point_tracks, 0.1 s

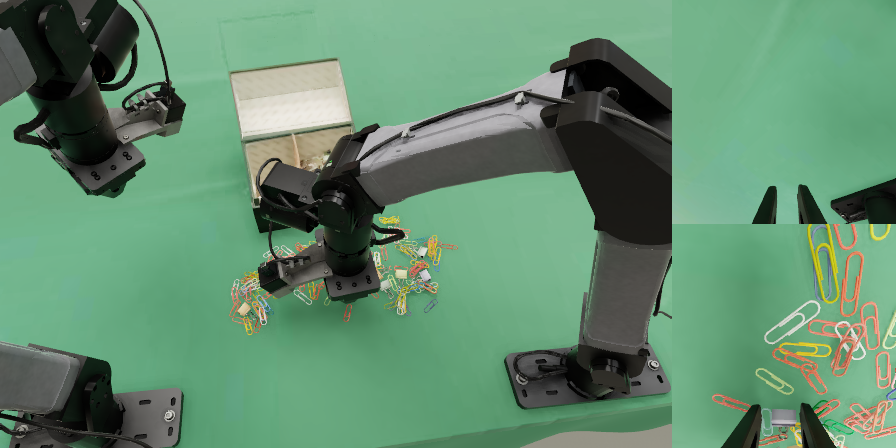R 14 92 674, 0 56 83, -23 -80 55, 30. L -279 -50 578, -19 42 89, 72 68 -17, 17. Camera 622, 0 -57 -82
0: (347.2, 243.6, 0.575)
1: (349.9, 303.2, 0.660)
2: (341.8, 272.9, 0.688)
10: (80.8, 125.0, 0.471)
11: (119.0, 193.8, 0.575)
12: (100.0, 173.9, 0.581)

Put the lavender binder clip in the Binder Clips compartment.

0: (347.5, 244.0, 0.574)
1: (350.3, 301.9, 0.661)
2: (342.9, 274.7, 0.685)
10: (80.7, 125.1, 0.471)
11: (118.8, 193.6, 0.575)
12: (100.2, 174.1, 0.581)
